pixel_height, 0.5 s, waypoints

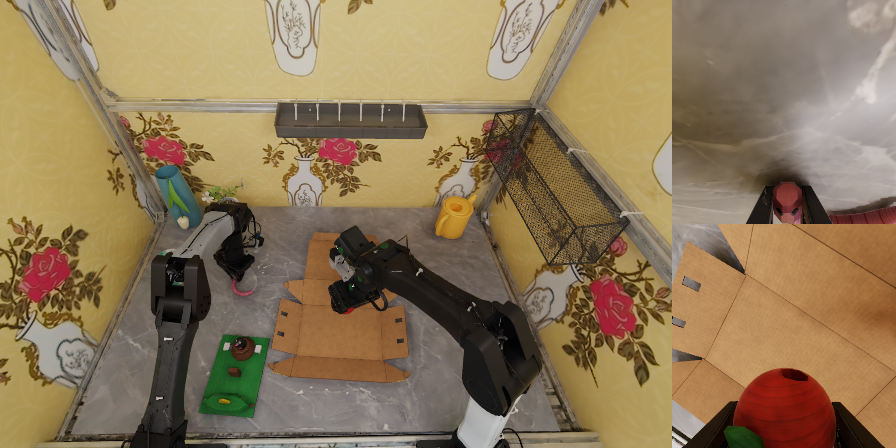R 34 721 377, -29 95 11, 86 21 47, 57. L -289 831 518, -10 98 -14, 86 2 -51, 15. Camera 845, 1 75 66, 100 -1 0

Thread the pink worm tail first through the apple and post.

R321309135506505501483 L232275036504506499485
